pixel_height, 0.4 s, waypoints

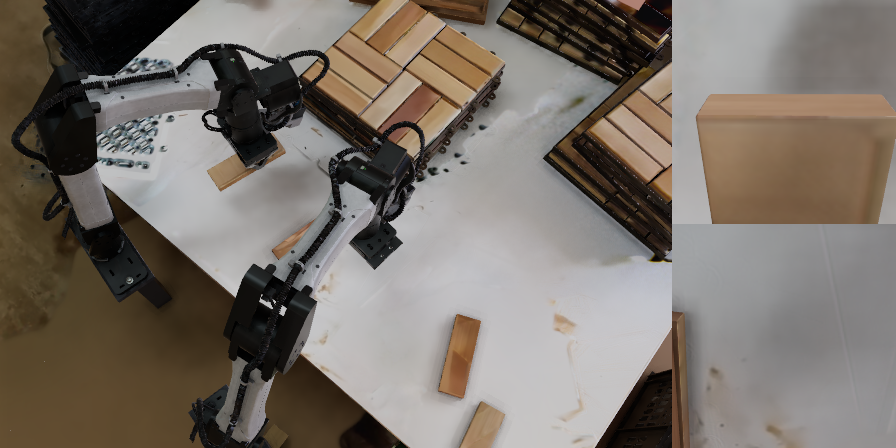R 43 1030 376, 0 100 1, 69 0 -72, 84. L -156 1017 544, 0 100 1, 57 1 -82, 46. Camera 1125, 0 93 37, 100 0 0

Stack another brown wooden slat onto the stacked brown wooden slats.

R432301111499461500501 L303213092500495500487
